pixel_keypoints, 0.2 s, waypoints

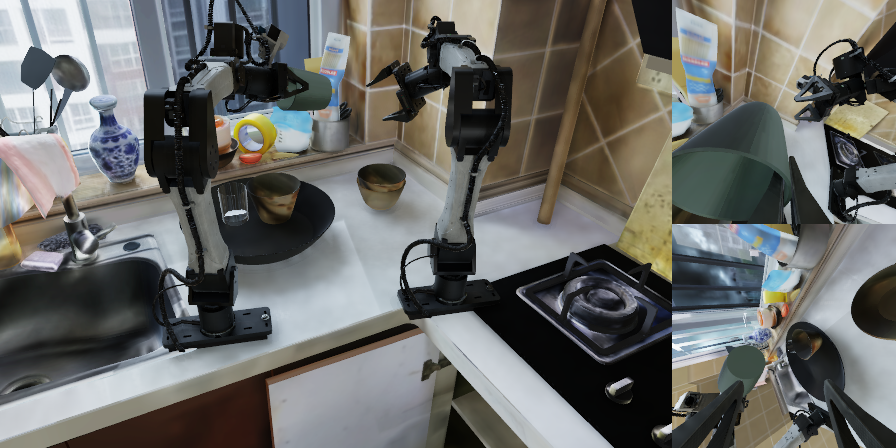R 100 -283 1191, -76 21 62, 46 84 28, 81. L -72 -295 1111, 81 -7 58, 59 6 -81, 5. Camera 898, 0 -85 -53

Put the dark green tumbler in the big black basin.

R590298516540312525562358519 L409298485461318498455320492
